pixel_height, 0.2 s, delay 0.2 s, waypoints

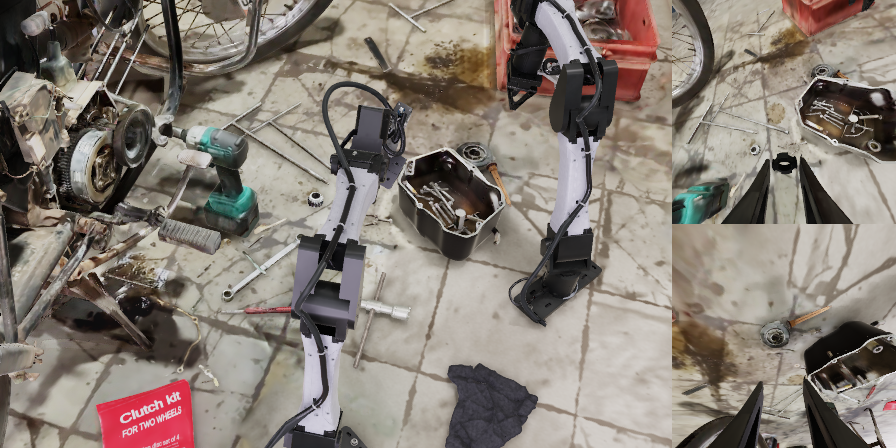R 379 1063 1250, -11 99 -2, -14 -3 -99, 38. L 85 1028 1035, 21 64 74, 86 24 -45, 27. Camera 1261, 0 76 65, 100 0 0

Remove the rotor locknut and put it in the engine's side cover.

R514098198500501500501 L412166196492520498498
